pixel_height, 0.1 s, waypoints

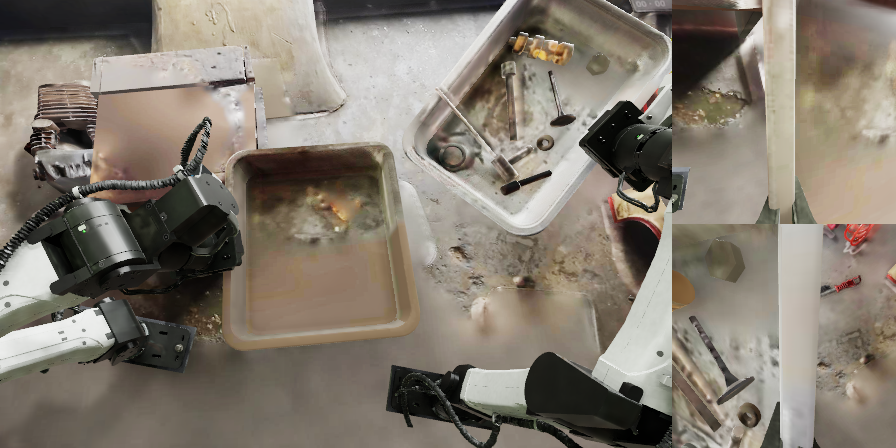R 415 488 291, 13 80 58, 81 25 -53, 6. L -91 625 153, 39 90 21, 90 -42 12, 6. Camera 1057, 9 95 30, 100 -10 0

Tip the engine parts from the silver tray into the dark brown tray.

R563103594512477508494 L249244425510491499494
